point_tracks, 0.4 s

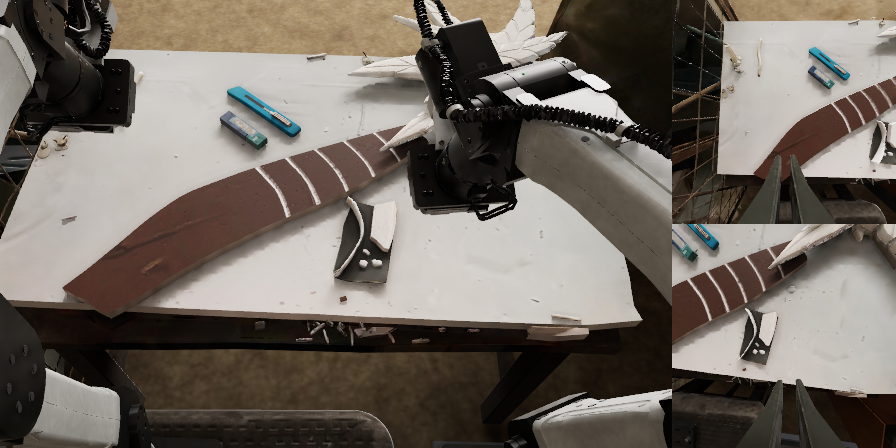R 121 -31 671, -6 23 97, 100 -6 7, 14. L -252 -121 652, -1 9 100, 100 3 0, 9. Camera 692, 2 -54 -84
0: (471.6, 162.6, 0.554)
1: (427.5, 198.2, 0.670)
2: (456.3, 196.4, 0.672)
10: (60.3, 79.4, 0.533)
11: (123.1, 116.0, 0.653)
12: (96.8, 115.3, 0.652)

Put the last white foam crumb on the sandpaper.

0: (487.4, 159.0, 0.537)
1: (444.1, 192.0, 0.654)
2: (473.1, 192.6, 0.655)
10: (60.4, 79.5, 0.533)
11: (122.9, 116.1, 0.653)
12: (97.3, 115.4, 0.652)
